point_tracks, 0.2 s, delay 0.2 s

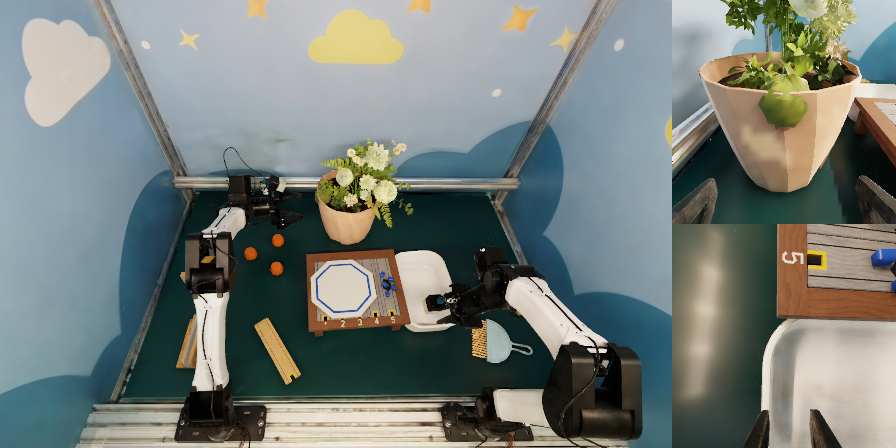R 270 236 835, -51 49 71, -8 -85 52, 29. L -118 -59 1020, 98 -5 18, 16 75 -64, 92. Camera 890, 2 -64 -77
0: (479.0, 300.6, 0.751)
1: (443.1, 325.1, 0.823)
2: (438.2, 306.1, 0.848)
10: (259.5, 207.1, 0.998)
11: (300.1, 218.6, 0.984)
12: (297.0, 193.1, 1.056)

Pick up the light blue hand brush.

0: (483.0, 298.6, 0.731)
1: (446.4, 325.3, 0.800)
2: (441.0, 305.9, 0.828)
10: (259.4, 207.1, 0.998)
11: (300.1, 218.5, 0.984)
12: (297.0, 193.1, 1.056)
